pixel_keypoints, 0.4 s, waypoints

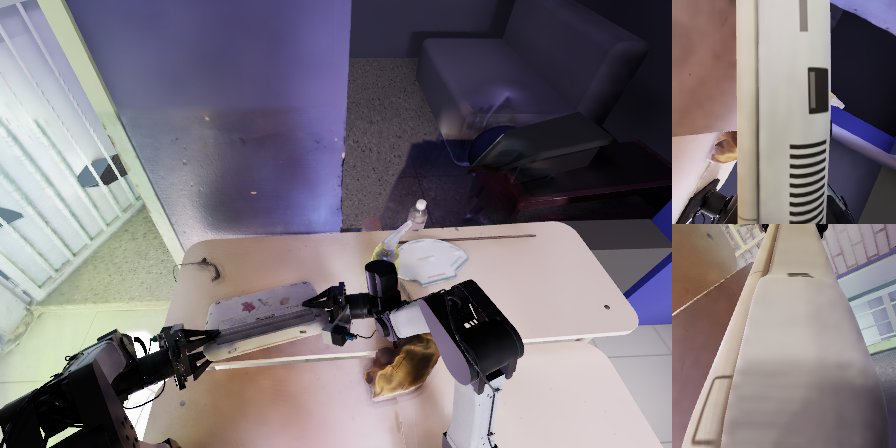R -62 201 806, -99 12 11, -15 -93 -32, 36. L -251 248 730, 82 -23 52, -6 -95 -32, 40. Camera 800, 2 -68 -73

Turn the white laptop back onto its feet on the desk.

R525623500475645498472618502 L319714499378657494383685493
